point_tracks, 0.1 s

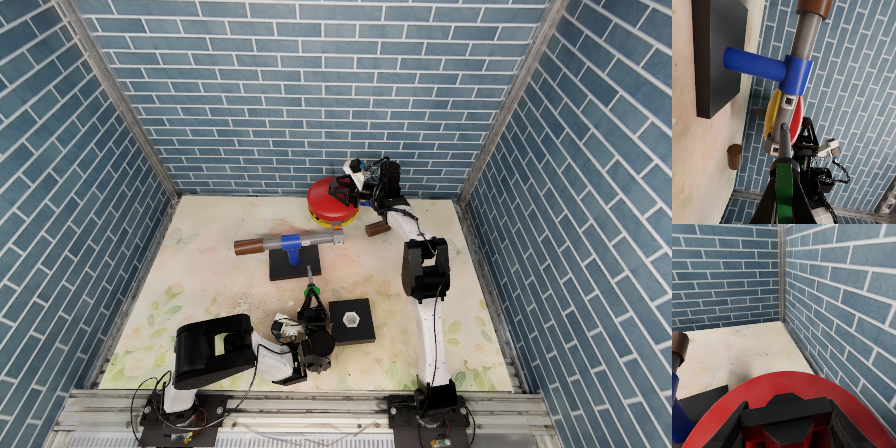R -4 -120 967, -96 -18 24, 28 -77 58, 54. L -65 193 830, -14 -76 63, -23 -59 -77, 9. Camera 899, 2 -62 -78
0: (371.5, 192.1, 0.938)
1: (331.2, 194.6, 0.945)
2: (337.9, 178.6, 0.988)
10: (316.5, 337.7, 0.755)
11: (310.7, 291.9, 0.819)
12: (313.8, 296.2, 0.841)

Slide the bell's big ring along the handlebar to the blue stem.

0: (367.4, 192.9, 0.936)
1: (327.7, 193.5, 0.948)
2: (333.9, 180.1, 0.984)
10: (316.6, 337.7, 0.755)
11: (311.2, 292.5, 0.823)
12: (313.3, 295.5, 0.838)
